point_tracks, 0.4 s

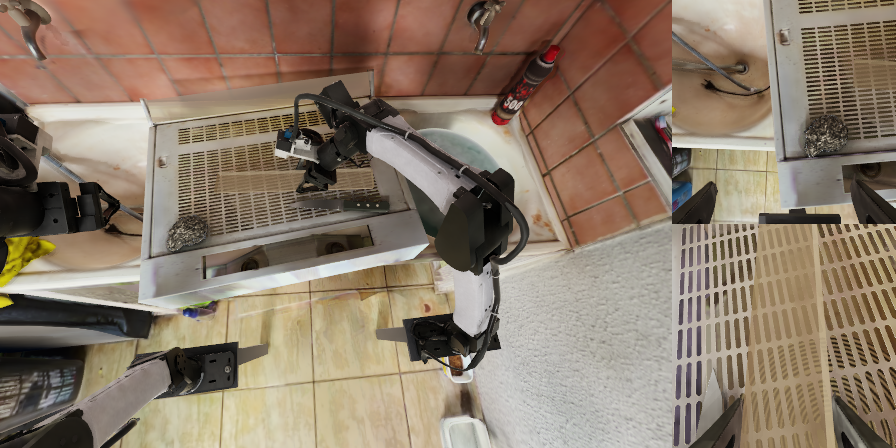R -83 -108 649, -69 36 63, -4 -89 46, 58. L -392 -25 417, -11 -11 99, 99 -9 10, 92. Camera 722, 5 -37 -93
0: (335.9, 152.0, 0.573)
1: (300.6, 192.2, 0.630)
2: (301.4, 165.5, 0.667)
10: (-12.5, 213.4, 0.298)
11: (117.6, 204.6, 0.422)
12: (38.1, 211.0, 0.411)

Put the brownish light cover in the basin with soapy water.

0: (402.0, 141.4, 0.529)
1: (351.3, 170.2, 0.599)
2: (358.5, 146.7, 0.626)
10: (-12.6, 213.4, 0.298)
11: (117.5, 204.6, 0.422)
12: (38.0, 210.9, 0.411)
